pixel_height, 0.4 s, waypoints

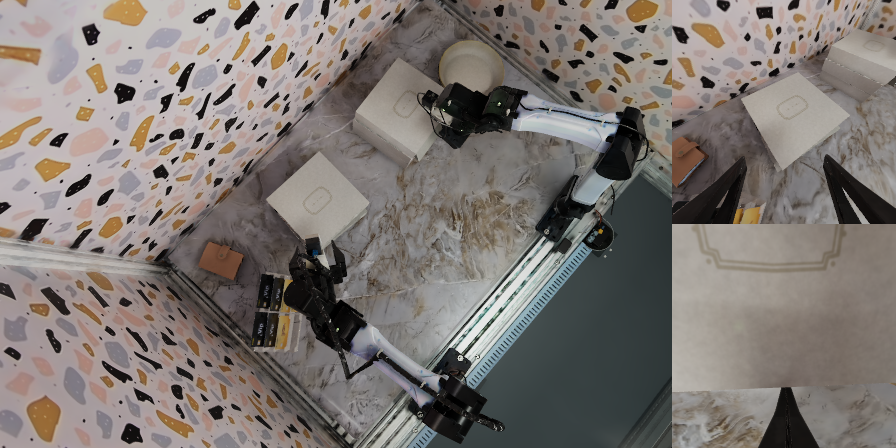R 292 1049 422, -19 96 20, 60 -5 80, 0. L -48 984 101, -14 55 83, 99 -1 17, 79. Camera 1164, 0 99 16, 100 0 0

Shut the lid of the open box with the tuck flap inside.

R441128115504500506500 L316249179500500500501
